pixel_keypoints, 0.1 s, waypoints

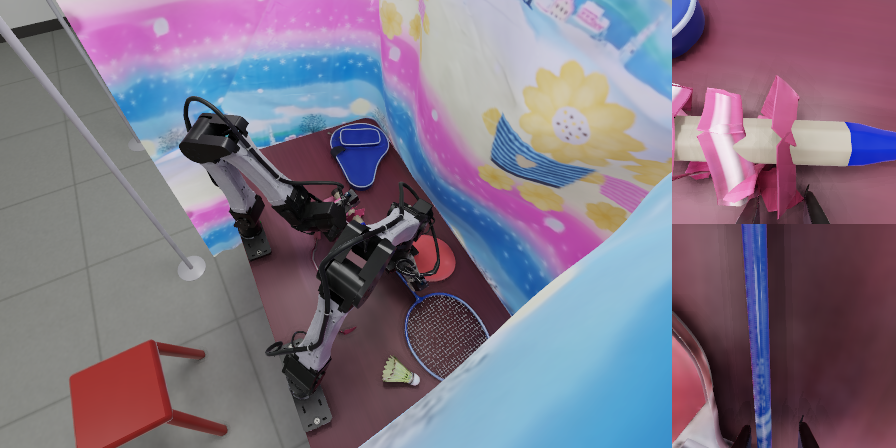R 158 121 1024, -3 54 84, -84 45 -32, 23. L 24 -4 1089, 56 3 83, 57 71 -41, 23. Camera 956, 0 -53 -85

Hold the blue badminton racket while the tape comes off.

R565535498562561497552570499 L486496500514505501508493498
